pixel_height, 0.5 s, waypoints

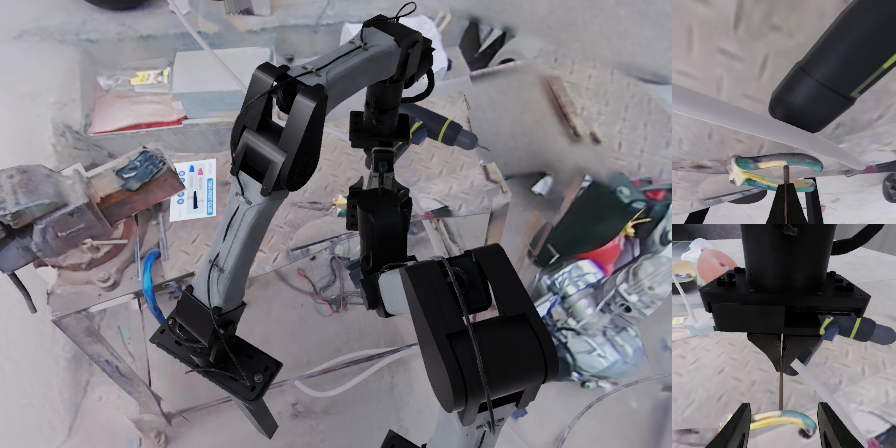R 71 669 497, 4 28 96, 100 -1 -4, 49. L 70 696 567, -4 99 -10, 100 3 -4, 3. Camera 771, 0 85 53, 100 0 0

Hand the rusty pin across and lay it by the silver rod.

R375185068500500500499 L375159080502500500497
